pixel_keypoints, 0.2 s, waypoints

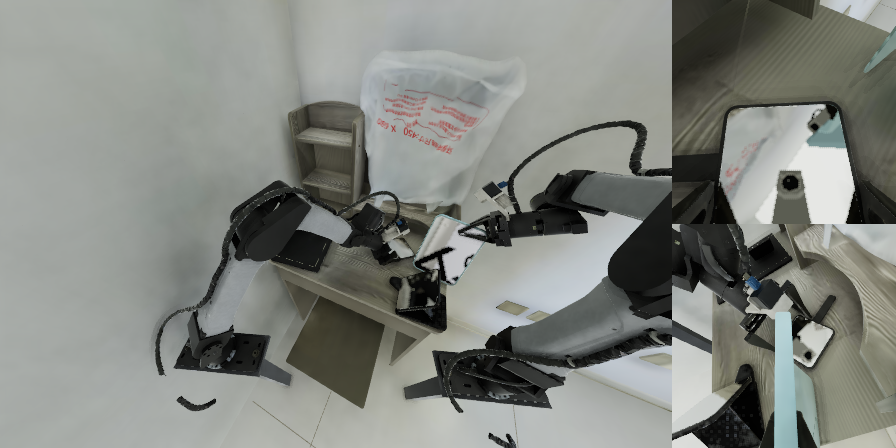R 344 20 506, -74 16 65, 59 -29 75, 10. L 202 87 670, 77 31 56, 20 71 -67, 90. Camera 564, -3 -70 -72

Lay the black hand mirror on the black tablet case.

R689501500626513507627510493 L526524447556551470543520451
